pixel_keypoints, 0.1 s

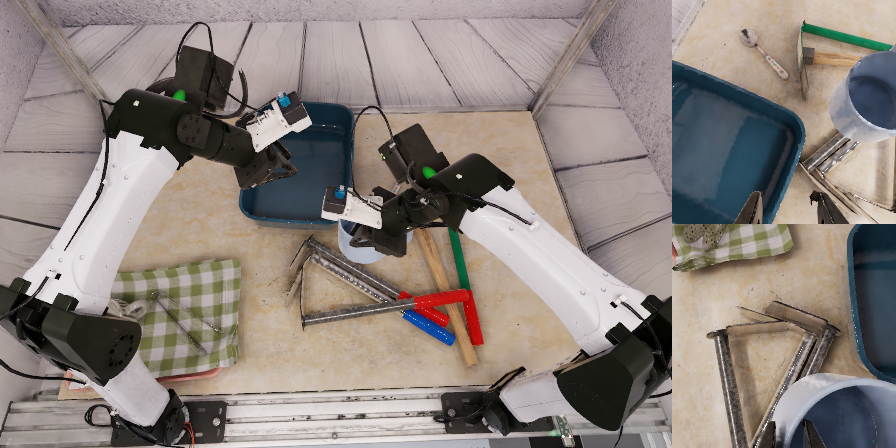R 36 24 650, -57 35 74, 10 -87 48, 15. L -83 -101 632, 62 11 77, 36 84 -41, 34. Camera 796, 1 -46 -89

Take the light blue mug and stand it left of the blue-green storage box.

R558462467503511464503495452 L398378498463433491456400492
